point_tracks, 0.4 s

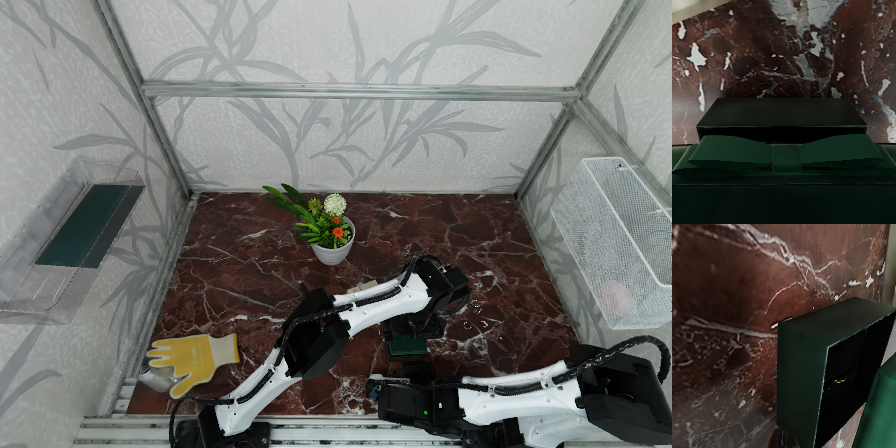R 175 339 819, -3 -7 100, -6 -100 -8, 0. L 169 269 840, -3 65 76, 100 -4 8, 84. Camera 885, 1 -63 -77
0: (425.5, 397.6, 0.699)
1: (410.9, 372.6, 0.820)
2: (410.6, 364.4, 0.818)
10: (416.7, 313.1, 0.749)
11: (427.4, 334.6, 0.844)
12: (384.9, 337.3, 0.836)

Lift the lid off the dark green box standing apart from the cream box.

0: (425.1, 397.9, 0.698)
1: (410.3, 372.8, 0.819)
2: (410.0, 364.5, 0.817)
10: (416.8, 311.8, 0.746)
11: (427.8, 332.6, 0.841)
12: (386.0, 335.6, 0.835)
